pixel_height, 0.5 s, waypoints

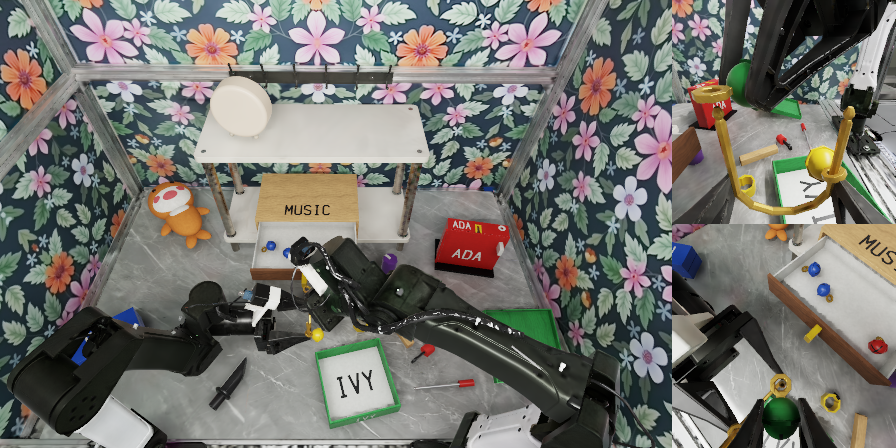R -34 632 360, -49 74 46, 68 0 73, 25. L -56 700 344, 100 1 1, 1 0 -100, 68. Camera 883, 1 76 65, 100 -1 0

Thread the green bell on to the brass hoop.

R313296252495499506489 L305320184500500500489
